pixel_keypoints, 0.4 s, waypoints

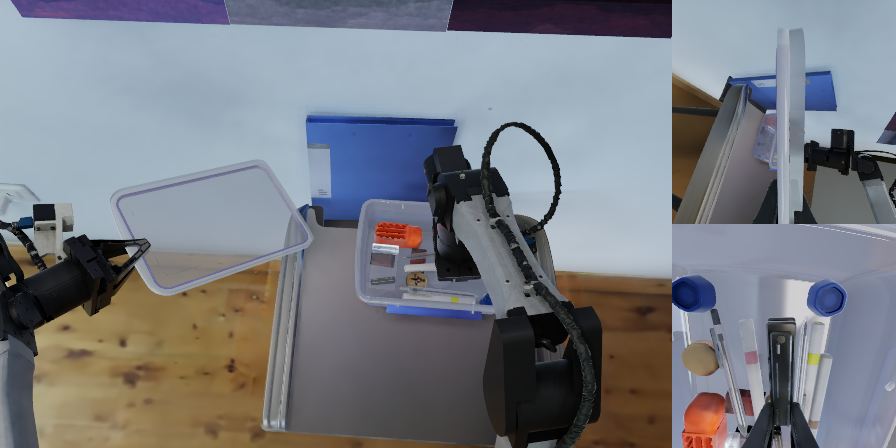R 193 71 891, 16 44 88, 0 89 -45, 14. L -259 33 727, 64 -41 65, 38 -56 -73, 9. Camera 919, -2 -43 -90

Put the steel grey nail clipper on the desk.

R626525438620564443622581449 L218603500307531505304543496
